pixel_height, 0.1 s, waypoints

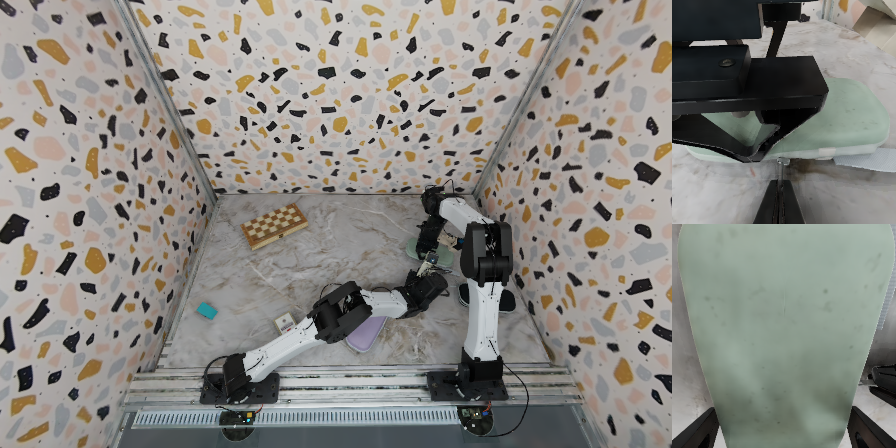R 334 833 589, -1 100 0, -35 0 -94, 86. L 327 851 515, 36 35 87, 92 -1 -38, 2. Camera 870, 1 77 64, 100 -1 0

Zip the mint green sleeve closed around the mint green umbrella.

R431250033496496493460 L414265019498494503498
